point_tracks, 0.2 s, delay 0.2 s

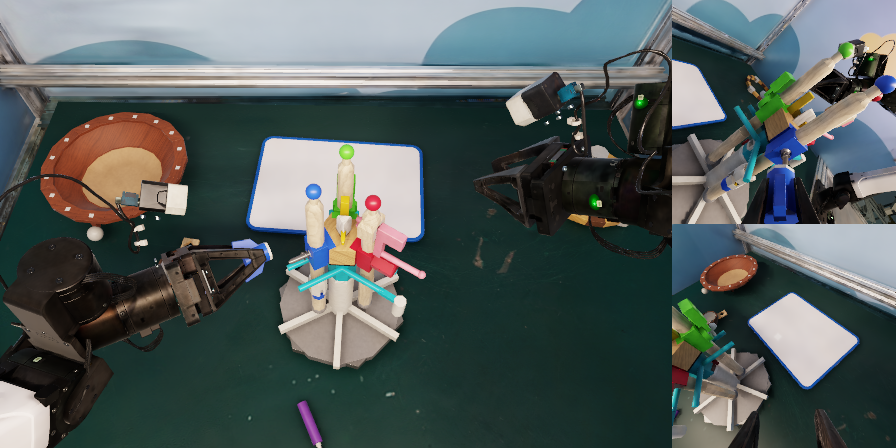R 185 -55 573, -65 -17 74, 68 -55 48, 37. L -95 38 551, 88 -34 33, 37 6 -93, 20. Camera 703, 1 -54 -84
0: (603.4, 188.4, 0.484)
1: (481.8, 189.4, 0.560)
2: (507.5, 164.8, 0.587)
10: (142.7, 300.2, 0.512)
11: (254.6, 260.2, 0.532)
12: (247.3, 255.9, 0.569)

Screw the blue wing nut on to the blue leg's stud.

0: (603.5, 188.4, 0.485)
1: (481.6, 189.7, 0.560)
2: (507.5, 164.7, 0.587)
10: (146.7, 308.8, 0.518)
11: (253.4, 262.8, 0.537)
12: (250.5, 258.7, 0.556)
